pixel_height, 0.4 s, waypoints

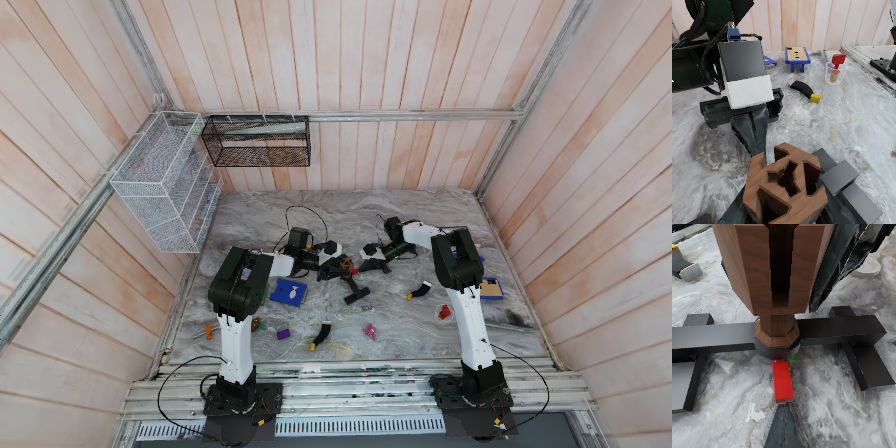R 85 867 496, -83 48 -30, -36 -4 93, 0. L 28 803 469, 97 25 -3, -3 -1 -100, 40. Camera 880, 0 78 63, 100 0 0

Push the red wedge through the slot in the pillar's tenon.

R359271019503497499500 L345267077500499499486
